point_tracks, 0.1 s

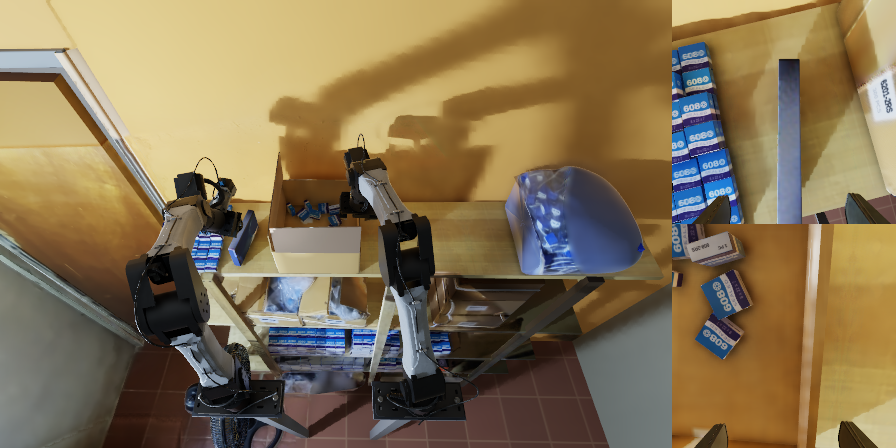R 58 -22 1030, -7 41 91, 100 4 6, 59. L -299 -1 983, 15 10 98, 97 19 -16, 63. Camera 968, -2 -56 -83
0: (361.4, 197.1, 0.921)
1: (342.4, 216.1, 1.027)
2: (369.1, 217.2, 1.032)
10: (208.5, 219.1, 0.865)
11: (243.6, 226.6, 0.976)
12: (216.7, 221.0, 0.990)

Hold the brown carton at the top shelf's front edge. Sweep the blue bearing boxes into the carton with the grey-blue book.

0: (364.7, 189.7, 0.873)
1: (347.3, 210.9, 0.983)
2: (375.8, 211.3, 0.982)
10: (208.5, 219.1, 0.865)
11: (243.8, 226.6, 0.976)
12: (216.5, 221.0, 0.990)
